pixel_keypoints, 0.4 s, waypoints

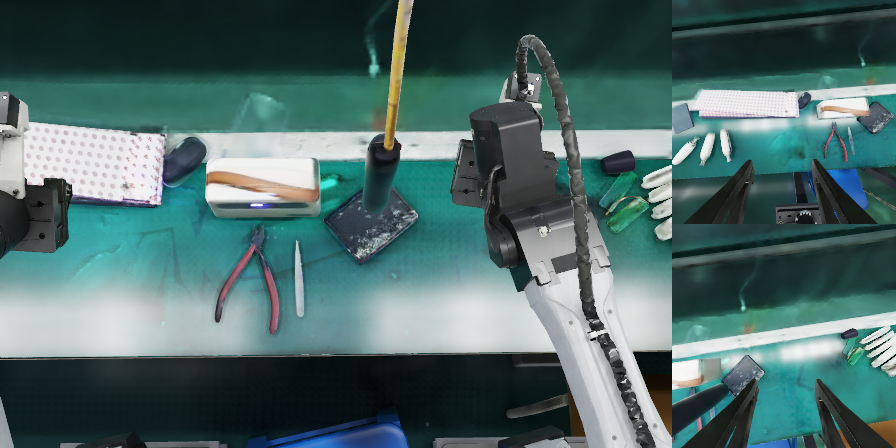R 185 -76 872, 9 -38 92, 99 15 -4, 59. L -309 -34 776, 0 -32 95, 100 6 2, 59. Camera 1054, 0 -26 -97

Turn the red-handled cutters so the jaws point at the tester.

R685412488628375493701382495 L152508500242454500161447500
